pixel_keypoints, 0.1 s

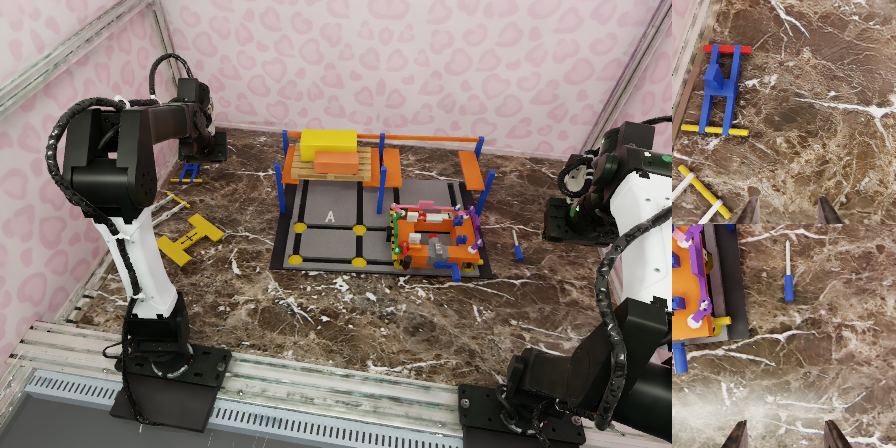R 386 21 711, 7 31 95, 99 11 -11, 42. L -300 -160 984, -7 12 99, 100 -1 8, 33. Camera 746, 0 -67 -74

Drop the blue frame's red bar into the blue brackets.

R759483500702515500743522500 L354372530382390526360390529
